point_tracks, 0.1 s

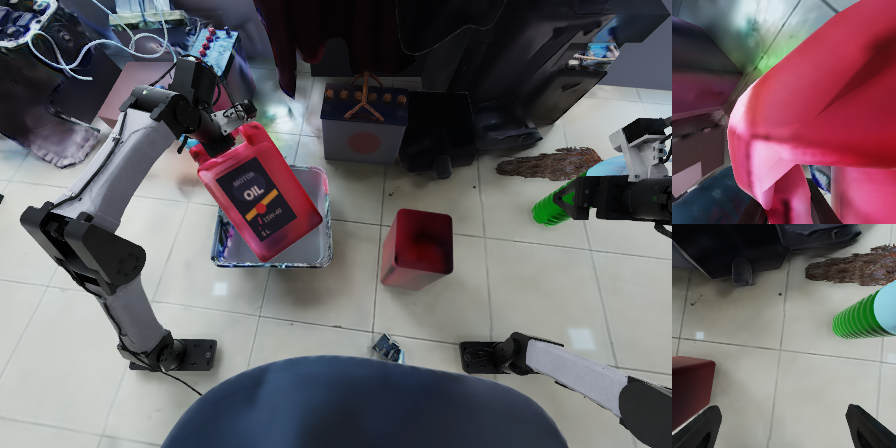R 446 -47 478, 1 -12 99, 100 1 -1, 92. L -285 -217 685, -4 -12 99, 53 84 12, 25. Camera 749, -1 -37 -93
0: (669.2, 199.2, 0.359)
1: (555.2, 196.9, 0.479)
2: (618.9, 197.8, 0.478)
10: (203.1, 127.8, 0.566)
11: (229.2, 146.6, 0.688)
12: (218.9, 131.2, 0.683)

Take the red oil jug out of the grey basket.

0: (669.2, 199.2, 0.359)
1: (555.2, 196.9, 0.479)
2: (619.0, 197.7, 0.478)
10: (204.1, 129.6, 0.570)
11: (228.6, 147.9, 0.691)
12: (218.9, 133.5, 0.686)
